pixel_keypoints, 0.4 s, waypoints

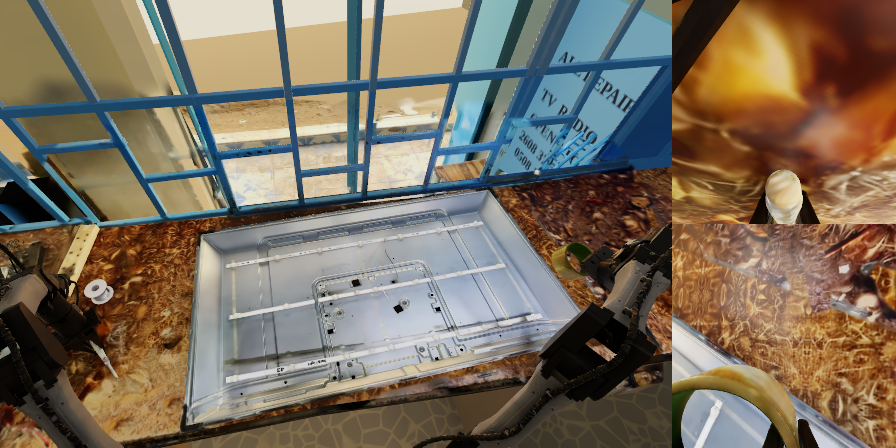R 641 115 866, 21 9 97, 61 77 -21, 11. L -609 314 879, 19 77 61, 71 -54 46, 16. Camera 890, 0 -64 -77

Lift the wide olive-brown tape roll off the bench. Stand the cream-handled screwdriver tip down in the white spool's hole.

R781571500751564499756574501 L221628462258662475250669483
